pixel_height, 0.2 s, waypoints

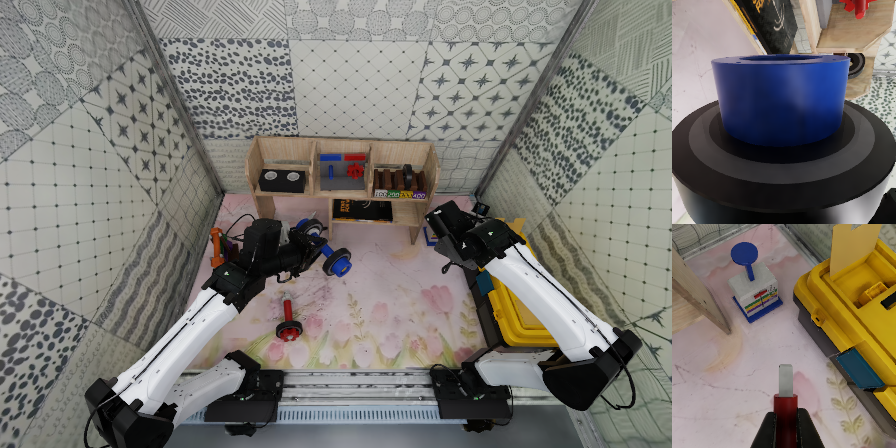R 335 603 403, 40 75 53, 82 -2 -58, 14. L -32 580 391, 69 42 59, 33 -91 26, 24. Camera 881, 1 78 62, 100 -1 0

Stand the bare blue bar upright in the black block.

R481246261498547513486 L320245301500499500476
